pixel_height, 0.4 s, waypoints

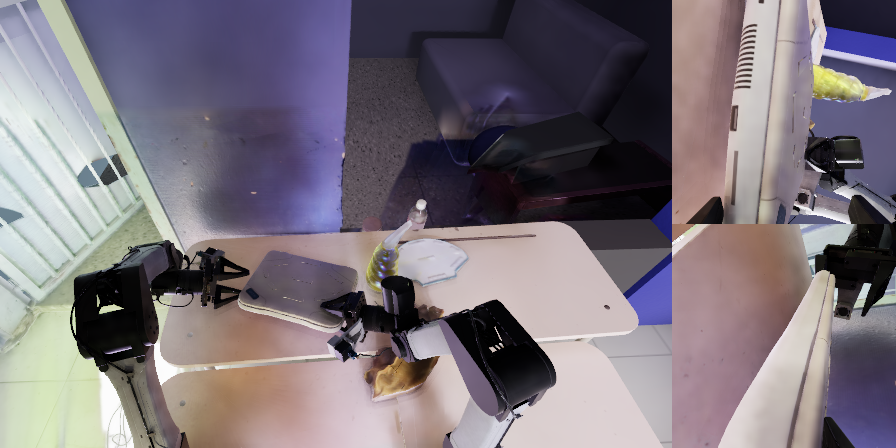R -4 746 410, -90 31 29, -22 -92 32, 42. L -214 727 476, 94 30 18, 25 -94 22, 71. Camera 800, 1 73 68, 100 -2 0

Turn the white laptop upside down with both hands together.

R328311057500501500494 L252290058495504499493
